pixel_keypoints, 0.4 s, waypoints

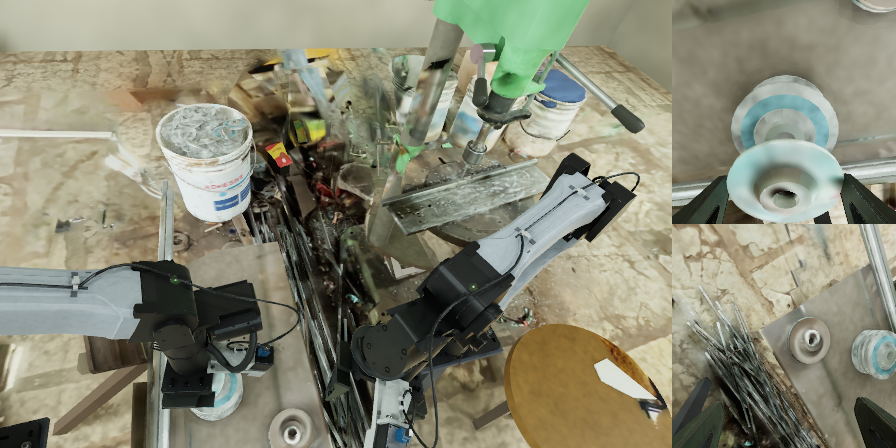R 32 261 585, -50 75 44, -87 -45 -22, 92. L -213 241 634, -10 64 76, 7 77 -63, 79. Camera 739, 13 -64 -76

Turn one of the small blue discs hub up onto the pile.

R568692500555787501487745499 L363681510371771513377688502
